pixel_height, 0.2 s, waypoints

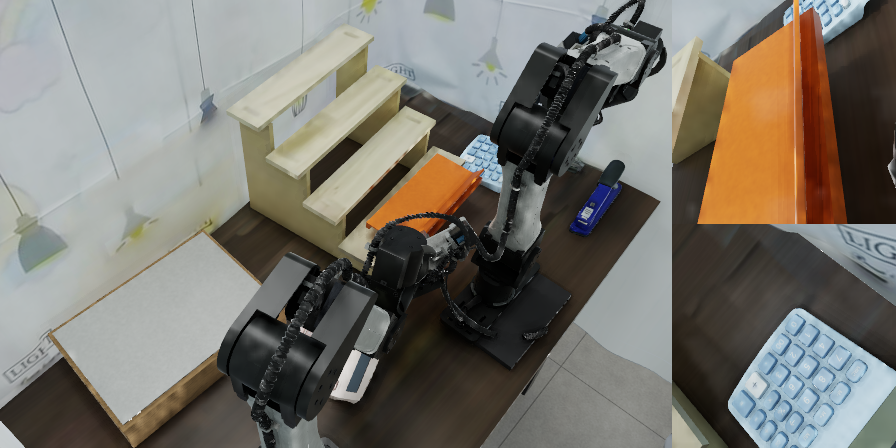R 353 717 840, -34 75 56, 93 37 7, 26. L 132 766 597, 37 34 86, 58 64 -50, 4. Camera 881, 0 77 63, 100 0 0

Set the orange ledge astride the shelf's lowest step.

R539111163500500500502 L421234122504498499496
